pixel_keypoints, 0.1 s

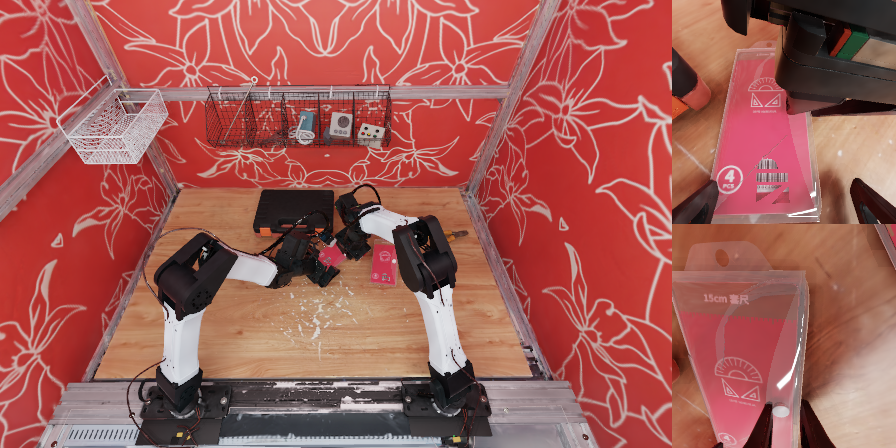R 37 96 1026, -16 50 85, 66 70 -28, 21. L -31 121 1001, 57 2 82, 67 56 -48, 93. Camera 848, 0 -67 -74

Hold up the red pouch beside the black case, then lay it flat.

R527529486509537487515548497 L464567503501579504477546504
